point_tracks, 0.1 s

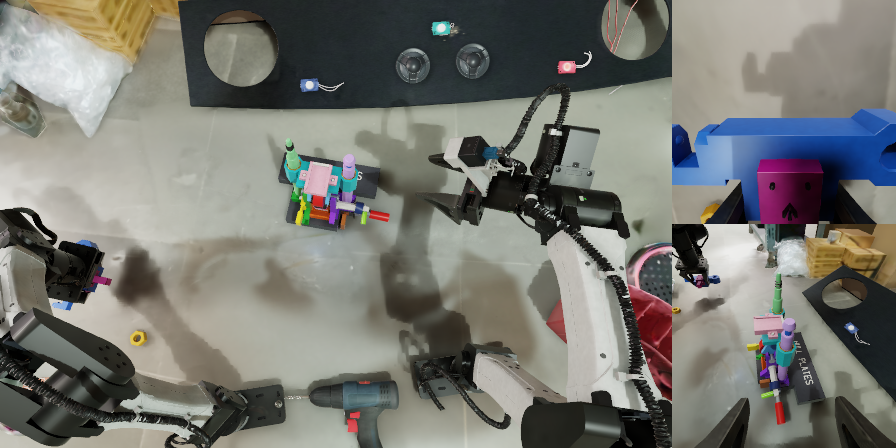R 149 -73 601, -85 -24 47, 37 -90 22, 61. L -494 108 761, -16 27 95, 21 -93 30, 52. Camera 829, 0 -31 -95
0: (510.8, 192.7, 0.544)
1: (421.8, 200.4, 0.592)
2: (438.0, 155.8, 0.609)
10: (58.5, 268.3, 0.647)
11: (97.6, 260.7, 0.772)
12: (83.1, 295.5, 0.751)

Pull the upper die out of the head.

0: (466.4, 210.3, 0.548)
1: (385.1, 222.7, 0.608)
2: (393.1, 173.4, 0.600)
10: (86.4, 263.8, 0.635)
11: (117.0, 267.5, 0.753)
12: (112.8, 282.8, 0.744)
